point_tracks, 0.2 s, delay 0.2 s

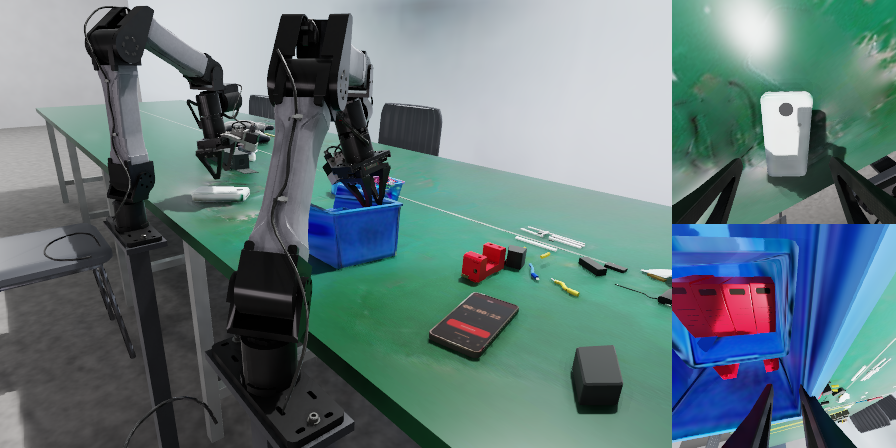R 72 -43 883, 28 92 27, 76 -39 52, 29. L -301 -143 1197, 12 94 33, -6 34 -94, 92. Camera 361, 0 -94 -35
0: (356.1, 142.2, 0.850)
1: (363.6, 206.4, 0.870)
2: (381.6, 197.3, 0.896)
10: (212.6, 124.1, 1.157)
11: (215.6, 174.9, 1.145)
12: (228.2, 165.2, 1.249)

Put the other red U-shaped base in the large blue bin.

0: (367.6, 114.6, 0.808)
1: (369.0, 184.7, 0.831)
2: (396.4, 170.9, 0.867)
10: (212.5, 124.1, 1.157)
11: (215.6, 174.9, 1.145)
12: (228.3, 165.2, 1.250)
